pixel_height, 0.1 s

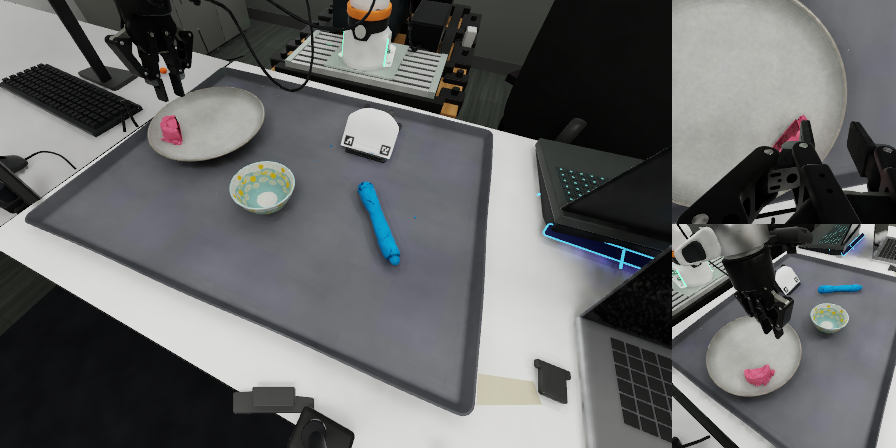R -298 273 473, -8 97 -22, -46 -23 -86, 33. Camera 421, 1 83 56, 100 -2 0

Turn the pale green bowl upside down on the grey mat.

R176093151496471498499
